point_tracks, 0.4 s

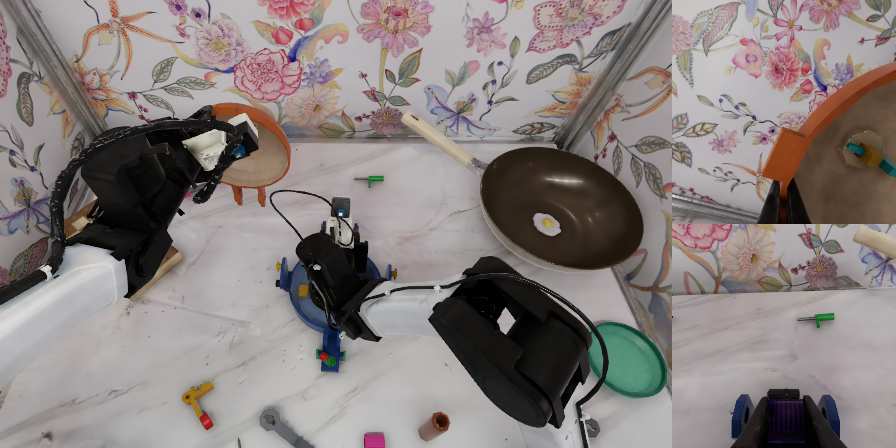R 8 8 768, 5 -58 81, 100 6 -1, 25. L -190 -160 584, 21 -80 55, 38 59 71, 5. Camera 696, 1 -58 -81
0: (337.2, 270.4, 0.671)
1: (328.3, 227.5, 0.768)
2: (351.8, 228.9, 0.767)
10: (170.3, 174.9, 0.517)
11: (211.7, 121.3, 0.593)
12: (201.5, 108.0, 0.575)

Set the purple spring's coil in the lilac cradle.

0: (336.4, 270.3, 0.671)
1: (323.9, 227.4, 0.769)
2: (355.2, 229.4, 0.768)
10: (170.2, 174.8, 0.517)
11: (210.7, 120.1, 0.591)
12: (202.4, 109.3, 0.577)
